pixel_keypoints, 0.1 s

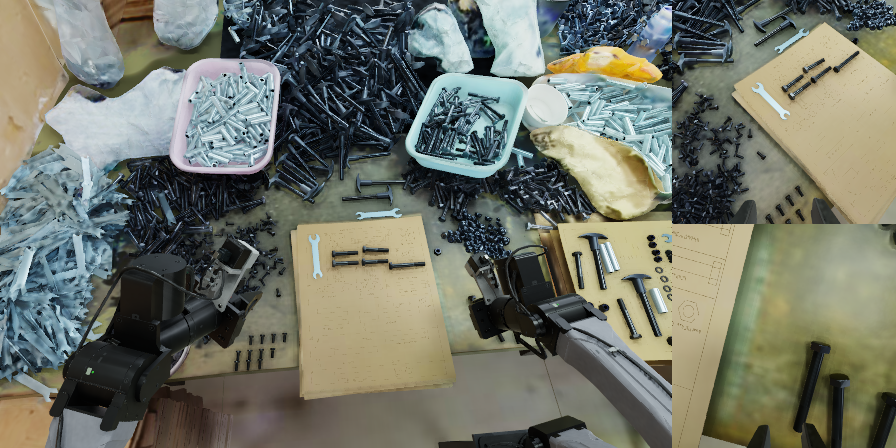R 290 176 806, -12 17 98, 94 -30 17, 20. L -140 105 629, 45 -19 87, 80 52 -30, 34. Camera 870, -1 -48 -88

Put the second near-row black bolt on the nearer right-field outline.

R677640514637628516658625513 L354644500425614499399583501
